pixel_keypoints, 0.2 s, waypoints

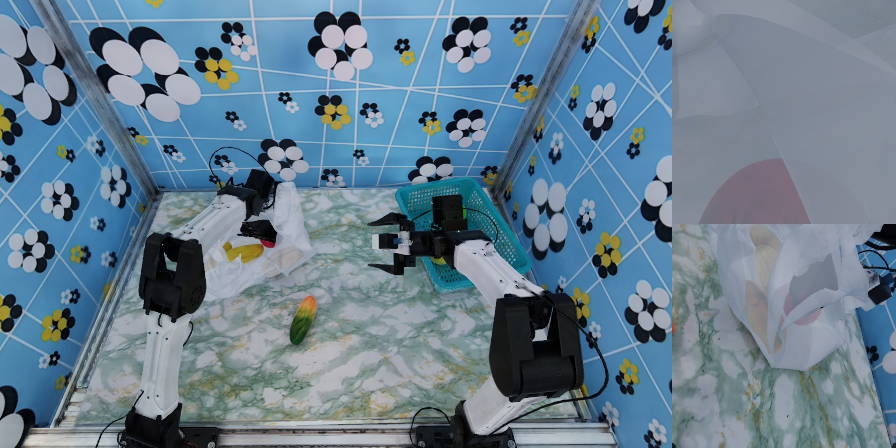R 88 48 835, -87 5 50, 1 -99 11, 90. L -187 33 1033, 12 36 92, 96 21 -21, 58. Camera 879, -1 -63 -77

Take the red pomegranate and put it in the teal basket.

R587522471533555468532486447 L412488414446505419434503420
